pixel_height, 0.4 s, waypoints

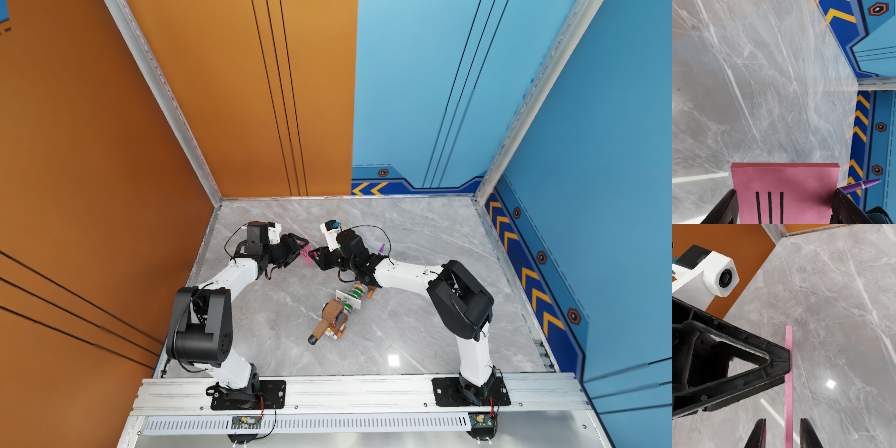R -84 764 492, -78 43 46, 63 56 54, 22. L -128 772 520, 63 55 55, 56 -81 17, 58. Camera 892, -1 78 63, 100 2 0

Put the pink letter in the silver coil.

R314254123499501500495 L302248121500500500495
